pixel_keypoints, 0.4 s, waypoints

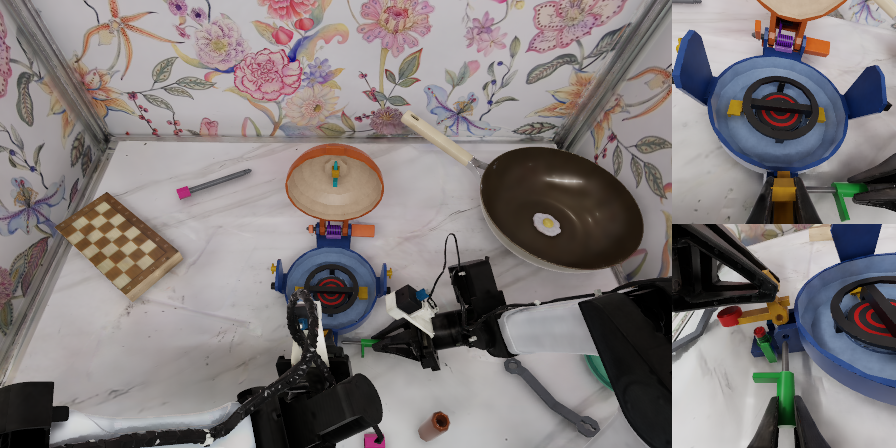R 75 201 673, -93 26 26, 3 -66 75, 12. L -19 181 632, 13 -40 91, 98 -8 -17, 15. Camera 696, 1 -58 -81

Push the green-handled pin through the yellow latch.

R615657500545684507544669493 L474762504489672509476671501
